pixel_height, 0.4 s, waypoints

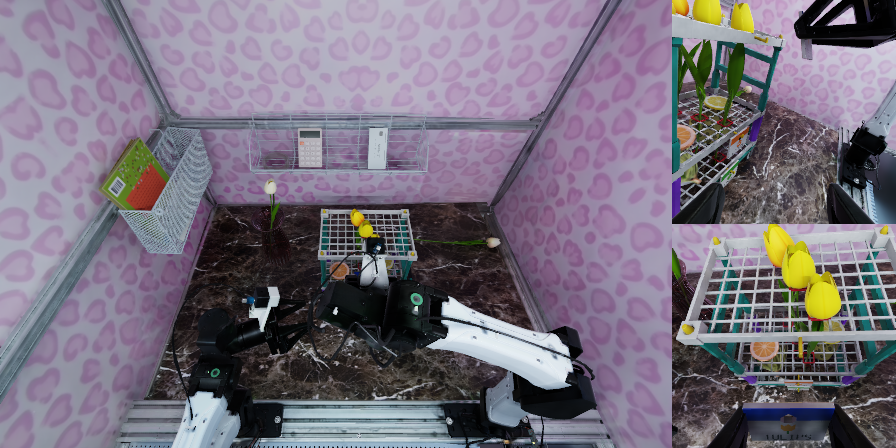R 56 550 298, -5 60 80, 100 8 0, 49. L -81 640 259, 94 2 35, 35 -27 -90, 63. Camera 886, -1 77 63, 100 1 0

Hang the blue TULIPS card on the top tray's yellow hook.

R367273323506503489495 L304315246500500500501
